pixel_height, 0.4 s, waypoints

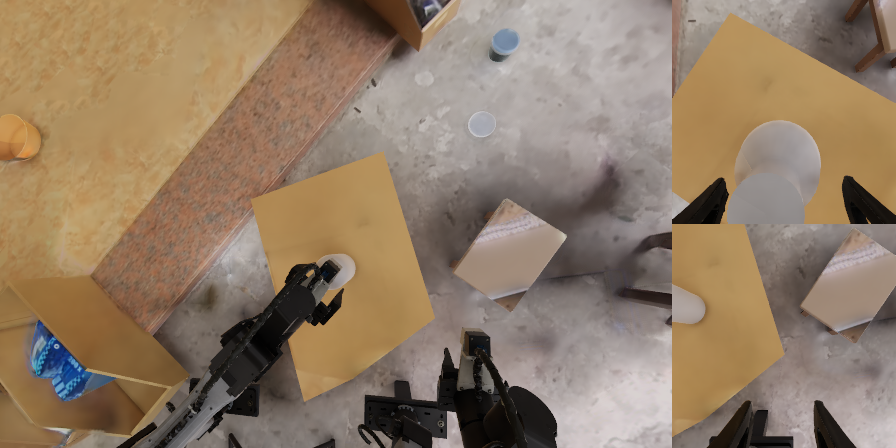R 130 602 -203, 1 90 43, 100 0 -2, 43. L -133 681 -80, 36 84 41, 75 1 -67, 82. Camera 1021, -16 99 6, 99 16 0

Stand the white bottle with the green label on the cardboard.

R460356419 L311293399502499496501
